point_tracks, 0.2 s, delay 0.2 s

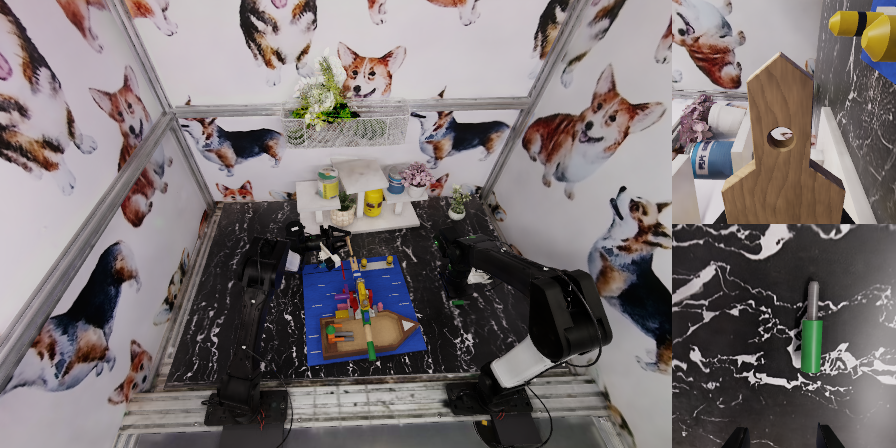R 351 201 874, 19 58 79, 14 79 -60, 32. L 37 49 994, 99 -14 8, 4 70 72, 43. Camera 863, -2 -66 -75
0: (457.3, 272.8, 0.779)
1: (448.6, 282.5, 0.890)
2: (455.1, 298.4, 0.859)
10: (312.1, 243.1, 0.984)
11: (346.8, 244.1, 1.017)
12: (346.6, 231.9, 0.971)

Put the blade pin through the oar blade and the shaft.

0: (456.7, 277.5, 0.786)
1: (451.9, 288.6, 0.893)
2: (458.7, 304.3, 0.858)
10: (312.1, 243.1, 0.985)
11: (346.8, 240.1, 1.002)
12: (346.7, 236.2, 0.987)
